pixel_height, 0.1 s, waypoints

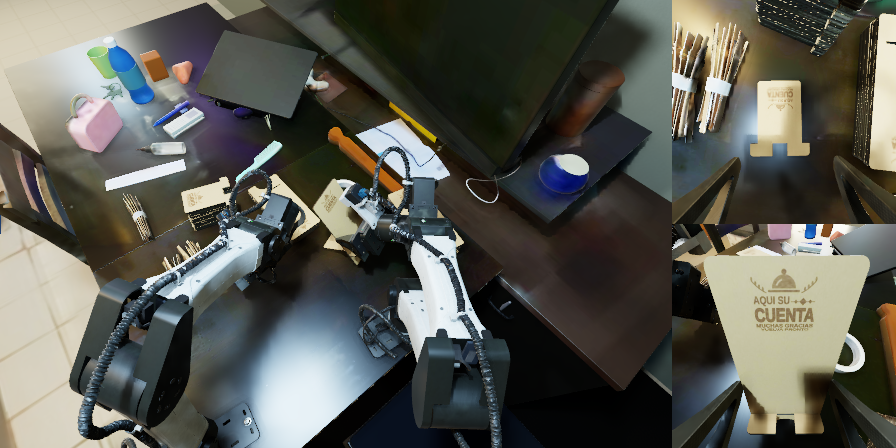R 39 655 410, -72 56 42, 48 -4 87, 89. L -179 706 351, -34 87 34, 68 -2 73, 93. Camera 767, 1 85 53, 100 -1 0

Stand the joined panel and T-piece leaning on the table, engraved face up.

R350231099493500502490 L252261061498499502501
